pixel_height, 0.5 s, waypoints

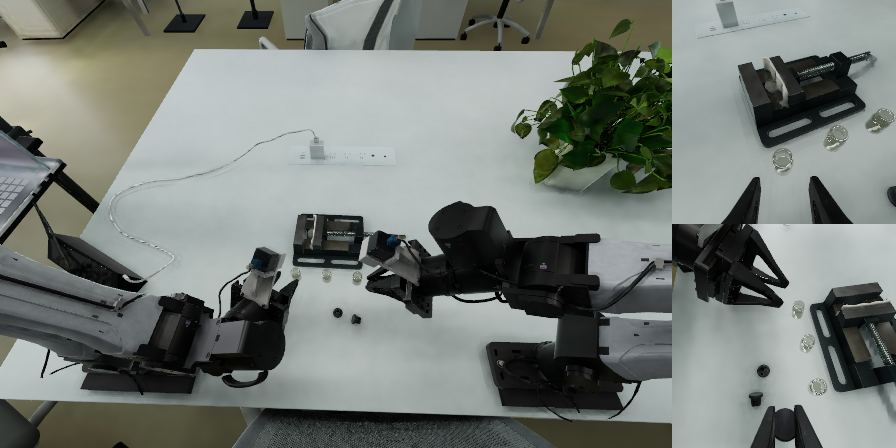R 57 457 187, -76 63 15, 21 2 98, 15. L -104 510 213, 38 49 78, 90 1 -44, 37. Camera 563, -1 83 56, 100 1 0

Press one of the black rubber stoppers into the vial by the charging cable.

R377278125504482517494 L284281053502500499499
